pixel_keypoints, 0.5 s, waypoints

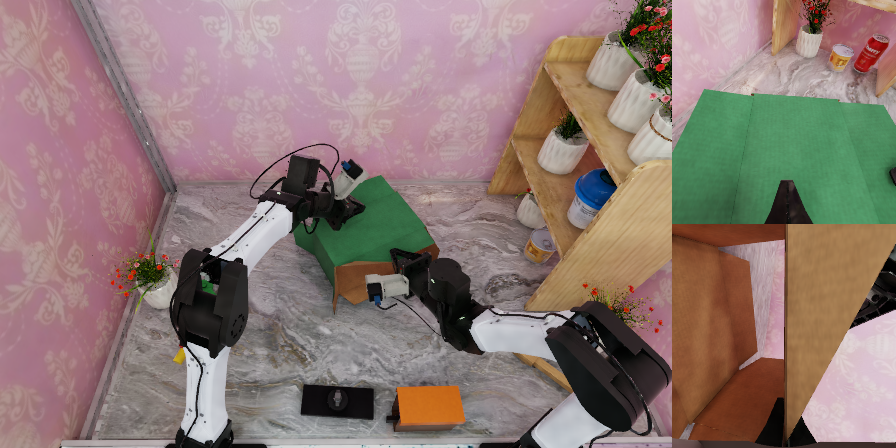R 132 66 891, -45 -52 73, -11 -77 -63, 2. L 57 -37 927, 81 4 59, 44 62 -65, 0. Camera 891, 0 -62 -78

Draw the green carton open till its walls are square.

R590596500560548500559541505 L486466511530474511526466510
